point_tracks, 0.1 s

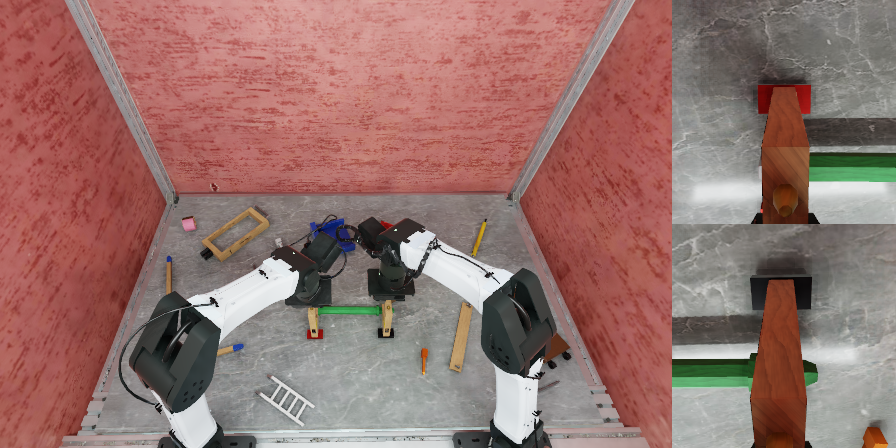R 124 182 866, 2 63 78, 100 -1 -2, 16. L -57 181 869, 5 40 92, 100 -3 -4, 16. Camera 885, 1 -64 -77
0: (392.2, 273.5, 0.773)
1: (379.9, 299.2, 0.866)
2: (394.7, 299.1, 0.866)
10: (306.4, 286.6, 0.759)
11: (319.8, 298.1, 0.869)
12: (305.1, 298.5, 0.870)

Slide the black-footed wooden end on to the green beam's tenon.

0: (390.5, 273.6, 0.774)
1: (380.1, 299.7, 0.867)
2: (388.3, 299.7, 0.867)
10: (305.2, 287.8, 0.759)
11: (314.5, 300.1, 0.868)
12: (306.3, 300.3, 0.868)
